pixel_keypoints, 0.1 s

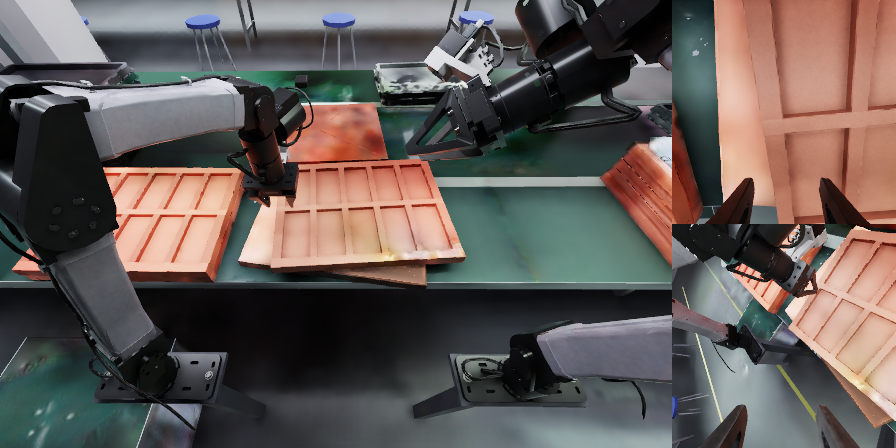R 116 -100 367, -77 32 55, 56 -6 83, 50. L -124 -49 608, 3 53 85, 100 1 -4, 49. Camera 551, -1 -62 -79

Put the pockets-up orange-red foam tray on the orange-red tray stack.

R690312494578381499592393490 L472407484493461499459463488
